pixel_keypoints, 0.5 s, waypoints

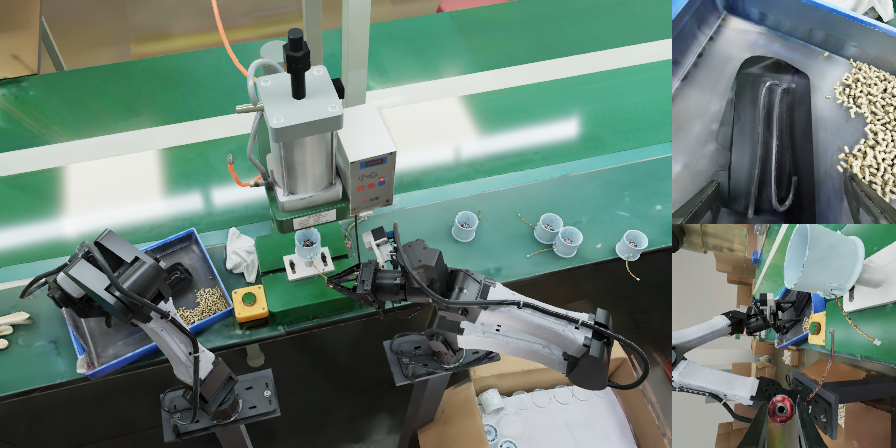R -2 111 1175, -93 -1 37, 32 44 84, 18. L -390 163 1344, 46 6 88, 76 48 -43, 83. Camera 1215, 0 -58 -82

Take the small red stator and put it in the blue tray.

R560593499497585506500590493 L278603445331610460311585445
